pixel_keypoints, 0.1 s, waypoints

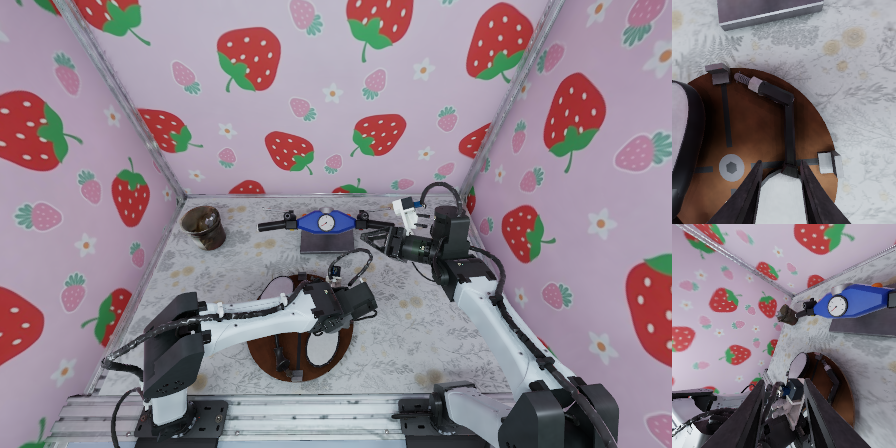R 79 36 643, -87 -16 47, 42 26 87, 40. L -18 230 732, -4 20 98, 99 12 2, 39. Camera 802, 0 -63 -77

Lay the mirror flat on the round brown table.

R584538499529519505537526495 L492630419508620431483617437
